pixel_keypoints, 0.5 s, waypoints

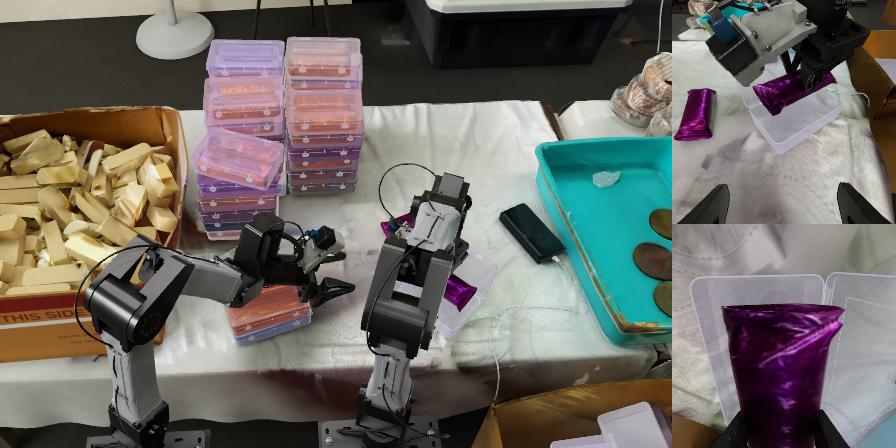R 198 98 1264, 16 49 86, 65 -70 28, 43. L 15 90 1233, 92 7 39, 21 76 -61, 71. Camera 1138, 1 -64 -77

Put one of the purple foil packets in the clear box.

R599551526592610523610579522 L448568500514600501503545499
